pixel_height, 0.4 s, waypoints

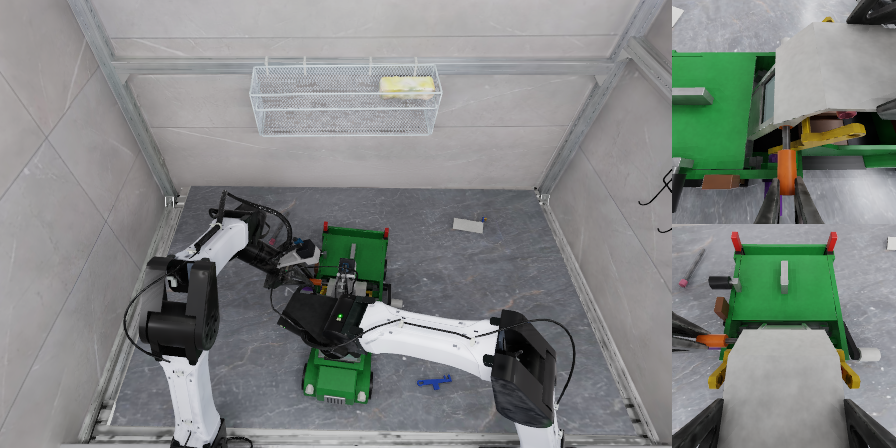R 15 743 390, 10 69 72, 99 0 -13, 84. L -67 776 467, 77 62 -11, -13 -1 -99, 12. Camera 899, 0 78 63, 100 0 0

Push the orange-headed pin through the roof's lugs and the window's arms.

R345304156500500500459 L311280126501501499488
